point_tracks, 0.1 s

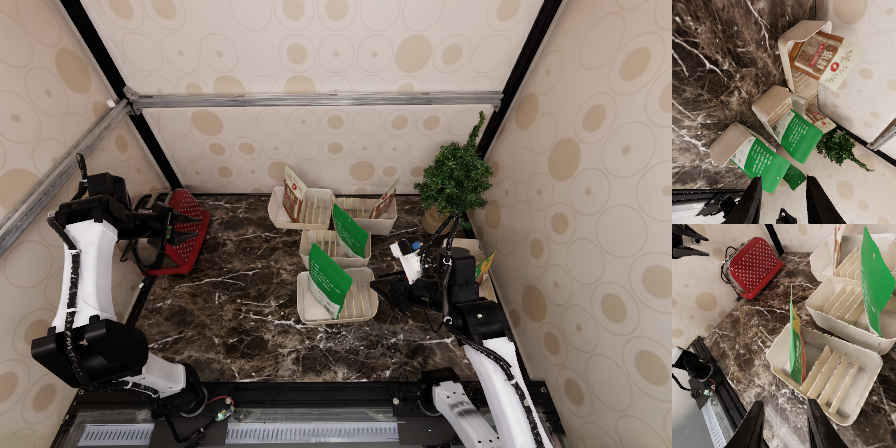R 101 134 680, -75 -8 65, 65 -22 73, 31. L -359 8 739, 55 4 83, 24 -96 -11, 32. Camera 889, 0 -63 -78
0: (429.0, 294.0, 0.602)
1: (373.2, 285.7, 0.661)
2: (385.2, 277.8, 0.699)
10: (141.1, 225.5, 0.639)
11: (195.6, 217.2, 0.736)
12: (191.9, 236.9, 0.742)

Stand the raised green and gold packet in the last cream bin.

0: (428.7, 295.1, 0.603)
1: (372.8, 288.0, 0.662)
2: (384.8, 279.9, 0.700)
10: (141.2, 225.6, 0.639)
11: (195.7, 217.2, 0.736)
12: (191.9, 237.2, 0.742)
